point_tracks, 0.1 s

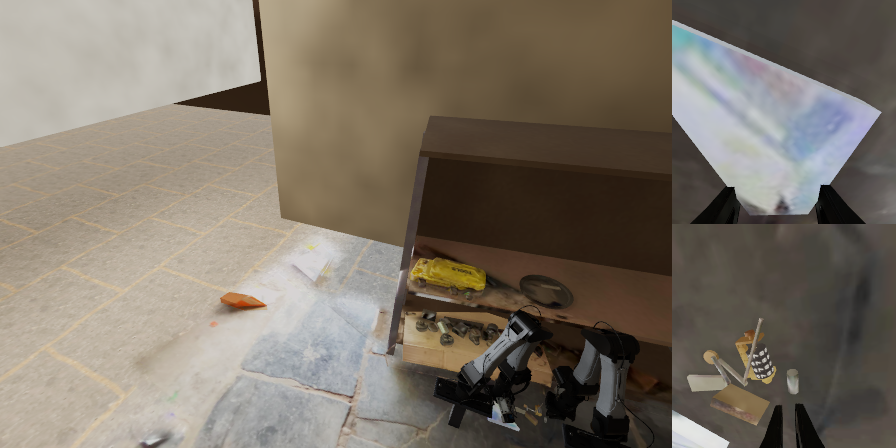R 869 775 1349, -12 77 62, 81 44 -39, 11. L 672 764 1408, -1 85 53, -100 -1 -1, 51. Camera 1417, 0 -85 -53
0: (566.1, 401.6, 1.275)
1: (545.8, 412.1, 1.355)
2: (553.8, 417.1, 1.343)
10: (502.2, 387.6, 1.344)
11: (485.9, 404.1, 1.407)
12: (502.7, 404.2, 1.408)

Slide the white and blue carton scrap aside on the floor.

0: (565.9, 403.5, 1.273)
1: (545.8, 415.0, 1.350)
2: (553.6, 419.9, 1.338)
10: (502.3, 387.4, 1.345)
11: (490.8, 403.9, 1.408)
12: (497.9, 404.0, 1.408)
